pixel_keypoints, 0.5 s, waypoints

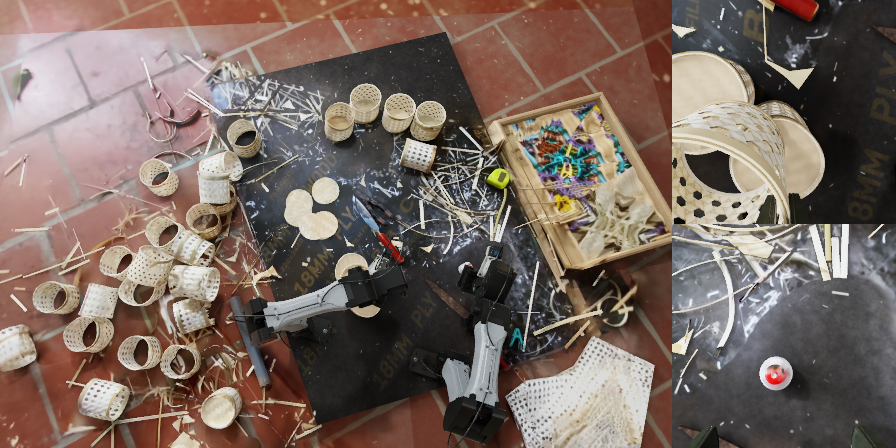R 411 142 1284, 16 -29 94, 95 29 -7, 71. L 97 171 1216, 17 9 98, 89 41 -19, 8. Camera 1423, 0 -26 -96

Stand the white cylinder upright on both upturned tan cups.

R647600500627567500655579500 L532599512540598511533593510
